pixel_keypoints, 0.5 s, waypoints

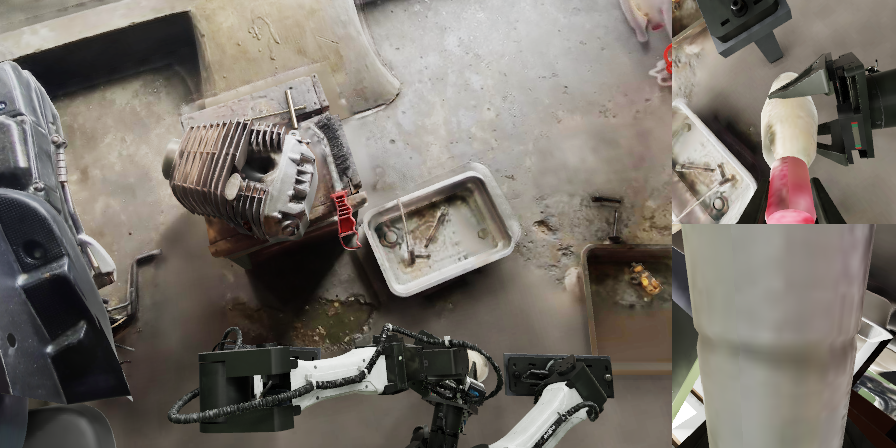R 257 300 1008, 28 -87 42, -83 0 56, 69. L 202 272 918, 52 27 81, -44 90 -1, 28. Camera 1228, -1 -22 -98

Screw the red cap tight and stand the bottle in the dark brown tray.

R609798495630712504608706483 L579707502597712507606704501
